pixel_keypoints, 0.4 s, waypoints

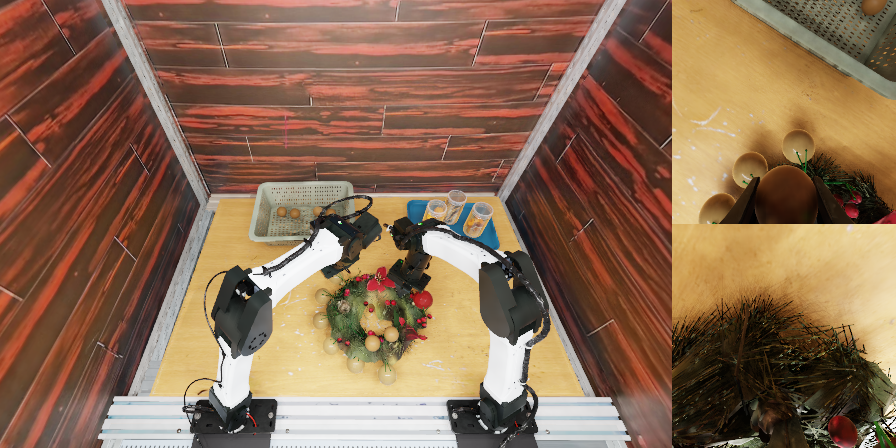R 188 201 903, -15 76 64, 79 48 -38, 0. L -15 108 866, -21 26 94, 83 -46 31, 38. Camera 892, -1 -64 -77

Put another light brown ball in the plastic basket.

R575570529561606528569615524 L475486612483484597468493613
